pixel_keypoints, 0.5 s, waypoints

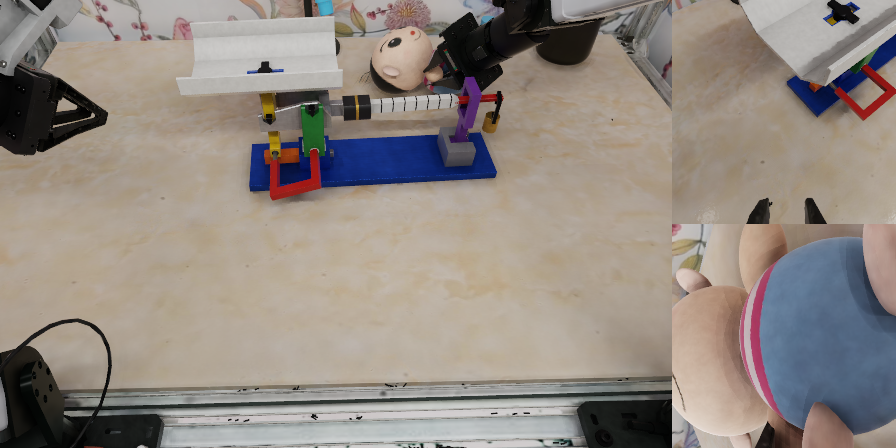R 160 -242 738, -46 5 89, 56 80 24, 20. L -248 -111 456, 41 -7 91, 84 42 -34, 21. Camera 481, -1 -63 -77

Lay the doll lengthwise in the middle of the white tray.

R687101282609138319617154313 L124299500266346498237323502
